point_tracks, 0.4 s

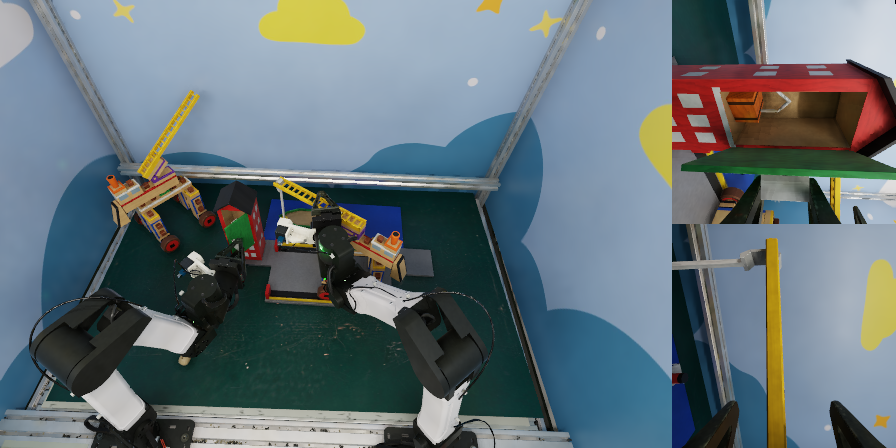R -35 -47 870, -16 -79 60, 5 -61 -79, 64. L -240 56 895, 16 -76 63, 3 -63 -78, 30. Camera 901, 3 -62 -78
0: (328.9, 245.4, 0.798)
1: (321.2, 215.4, 0.903)
2: (321.7, 192.6, 0.837)
10: (221.6, 289.4, 0.820)
11: (237.0, 240.8, 0.875)
12: (240.6, 252.6, 0.914)

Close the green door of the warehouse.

0: (331.1, 257.8, 0.780)
1: (322.8, 225.9, 0.885)
2: (323.4, 203.3, 0.819)
10: (209.4, 283.8, 0.831)
11: (230.8, 237.4, 0.886)
12: (234.6, 248.9, 0.923)
